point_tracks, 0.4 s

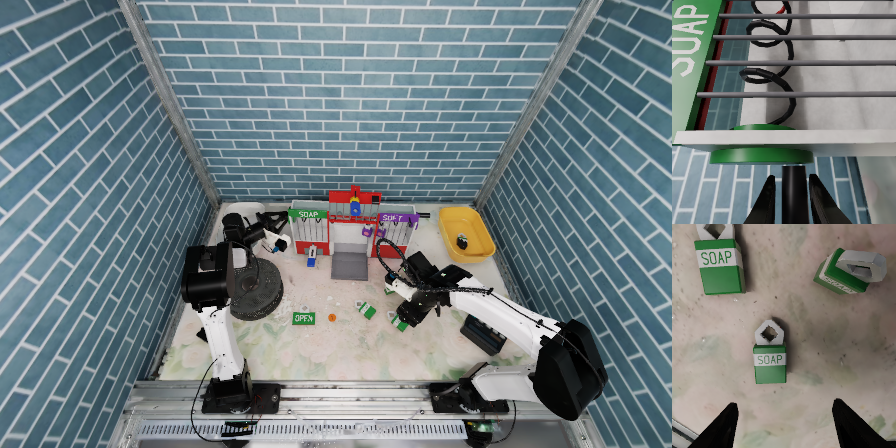R 219 256 834, -13 52 84, 69 -56 45, 68. L -176 -23 971, 79 -45 42, -1 67 75, 25. Camera 893, 1 -64 -77
0: (425.5, 298.1, 0.733)
1: (400.7, 320.7, 0.814)
2: (417.7, 299.9, 0.854)
10: (253.8, 233.4, 0.921)
11: (286.1, 221.7, 0.987)
12: (284.5, 212.8, 0.954)

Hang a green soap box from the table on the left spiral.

0: (422.5, 303.1, 0.729)
1: (398.2, 326.7, 0.807)
2: (414.7, 304.9, 0.850)
10: (253.8, 233.4, 0.921)
11: (286.1, 221.6, 0.987)
12: (284.5, 212.8, 0.954)
